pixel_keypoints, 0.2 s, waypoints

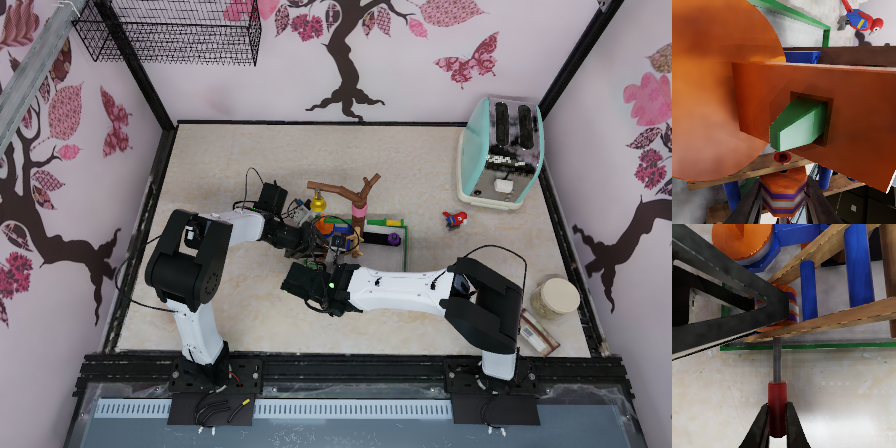R -22 132 915, -9 -5 100, 98 20 9, 12. L -24 66 955, 85 33 41, 51 -35 -78, 29. Camera 918, 0 -49 -87

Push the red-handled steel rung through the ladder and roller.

R496593505487577505495578504 L447516499493537511489541487
